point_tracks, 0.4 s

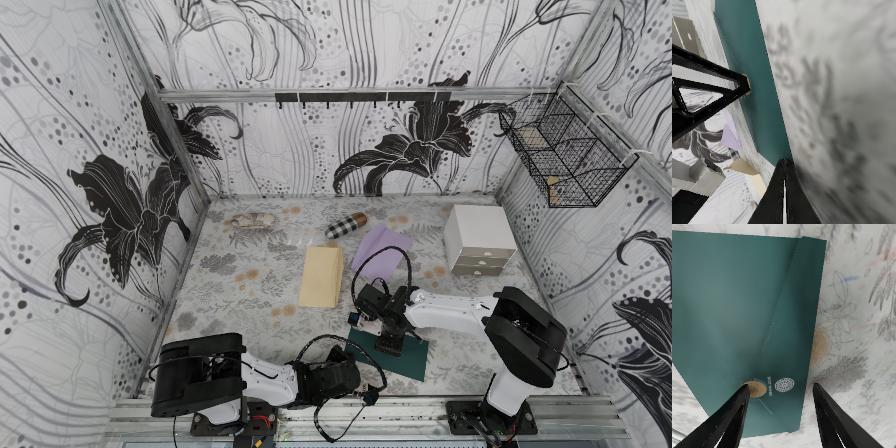R 148 313 873, 5 55 84, 31 -80 51, 66. L 38 355 849, 46 -4 89, -39 89 24, 0. Camera 892, -2 -64 -77
0: (394.1, 325.2, 0.772)
1: (386.1, 353.0, 0.851)
2: (393.0, 322.5, 0.894)
10: (328.7, 377.1, 0.742)
11: (348.5, 359.1, 0.851)
12: (351.5, 353.2, 0.846)

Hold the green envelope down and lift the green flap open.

0: (395.2, 319.1, 0.772)
1: (388.0, 346.7, 0.852)
2: (394.6, 316.2, 0.894)
10: (326.6, 378.6, 0.746)
11: (345.7, 362.1, 0.856)
12: (348.9, 356.2, 0.852)
